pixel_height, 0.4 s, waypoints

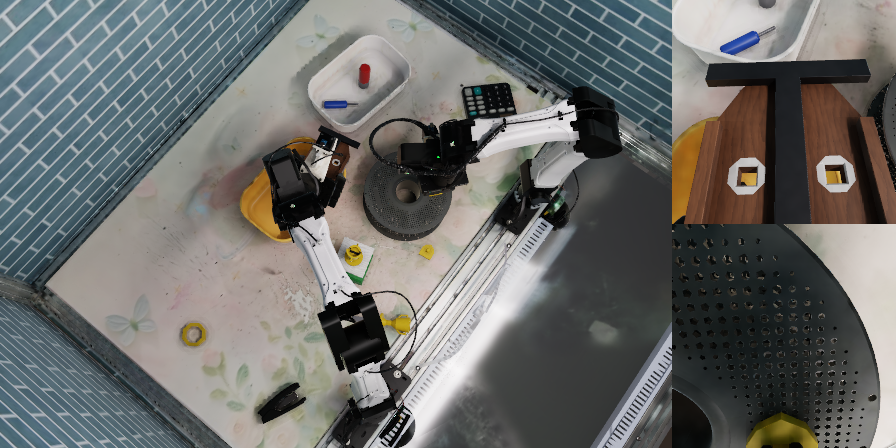R 224 1331 459, 0 100 0, 98 0 20, 7. L -28 1254 474, 29 69 66, 90 4 -44, 84. Camera 1417, 0 96 27, 100 0 0

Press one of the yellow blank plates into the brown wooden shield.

R436187088500500499515 L322169163500500500459
